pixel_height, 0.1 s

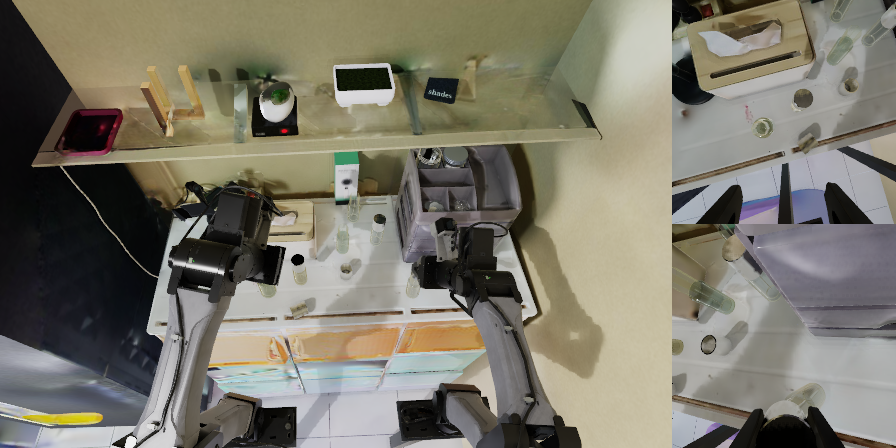R 197 770 385, -33 77 54, 94 31 14, 31. L -138 643 337, 10 87 48, 98 0 -21, 58. Camera 903, 0 84 55, 100 0 0

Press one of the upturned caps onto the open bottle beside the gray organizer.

R422270127506480482469 L263260259499500500501
